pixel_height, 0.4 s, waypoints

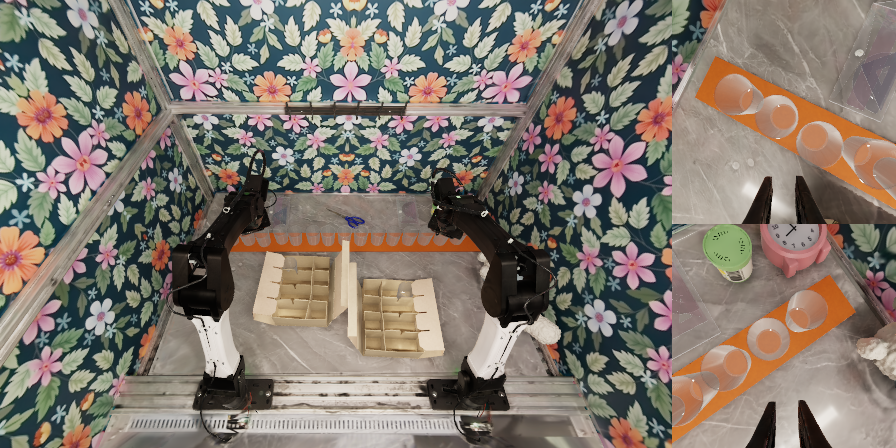R 367 736 569, 36 85 37, 82 -11 -56, 16. L -284 741 586, -32 87 38, 88 13 45, 17. Camera 883, 0 78 63, 100 0 0

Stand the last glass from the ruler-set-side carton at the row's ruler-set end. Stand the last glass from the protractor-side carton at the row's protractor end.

R420261142503458501515 L288246139509552499516
